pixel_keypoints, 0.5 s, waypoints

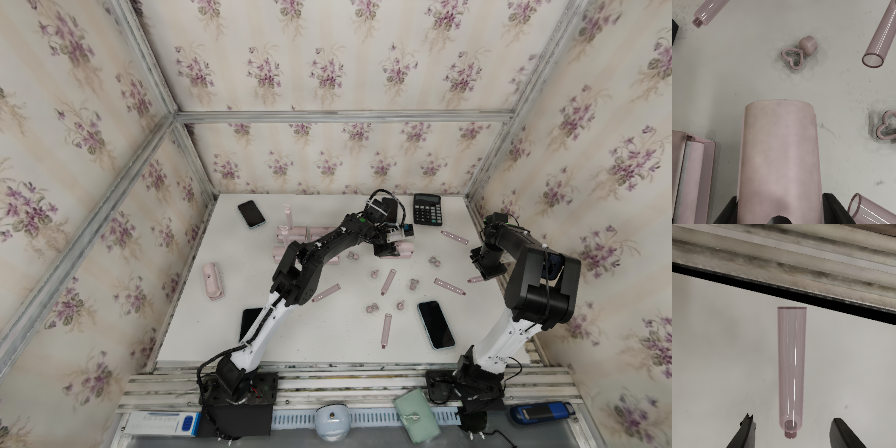R 496 163 929, 23 57 79, 23 75 -62, 44. L 211 84 967, 70 39 61, 0 84 -54, 46. Camera 875, 1 -63 -77

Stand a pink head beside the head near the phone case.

R653548508642564503650584509 L539519506561548510559528503
